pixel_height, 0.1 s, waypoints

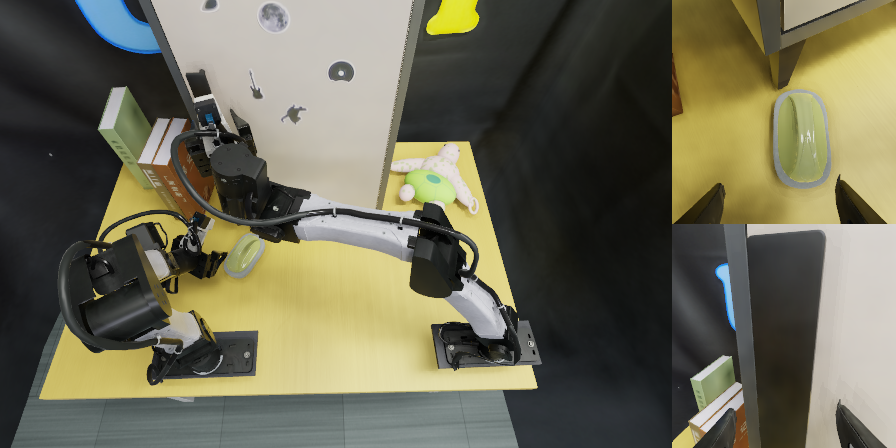R -215 467 490, -36 -8 93, 93 -2 36, 63. L -313 831 418, 33 70 63, 89 -1 -46, 69. Camera 963, 0 86 51, 100 0 0

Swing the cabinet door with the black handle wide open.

R215120494499499499499 L212250131500499501499
